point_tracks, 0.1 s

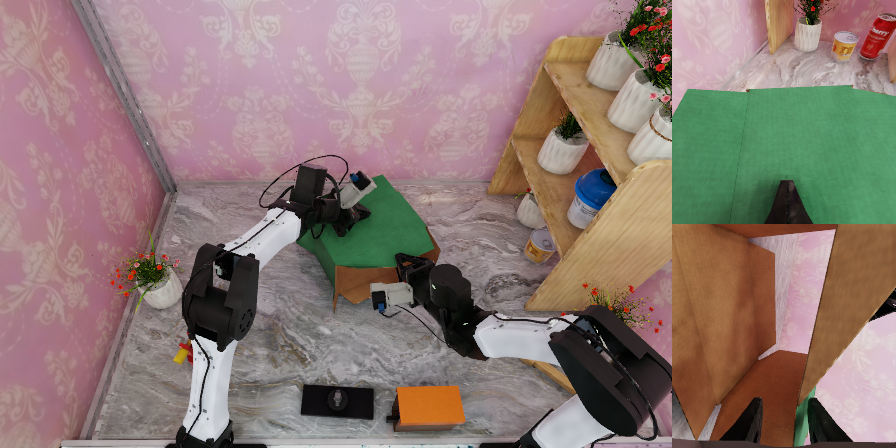R 147 89 902, -40 -47 78, -16 -81 -57, 34. L 72 -25 958, 82 2 58, 39 71 -58, 0. Camera 891, 0 -62 -78
0: (432.1, 295.9, 0.808)
1: (401.5, 272.2, 0.918)
2: (400.0, 254.4, 0.887)
10: (324.2, 211.5, 0.889)
11: (367.5, 216.5, 0.952)
12: (363.9, 210.8, 0.964)

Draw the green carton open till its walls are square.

0: (445.6, 305.2, 0.761)
1: (409.9, 277.6, 0.867)
2: (409.8, 259.1, 0.835)
10: (323.0, 218.5, 0.904)
11: (364.2, 225.6, 0.971)
12: (360.5, 220.1, 0.984)
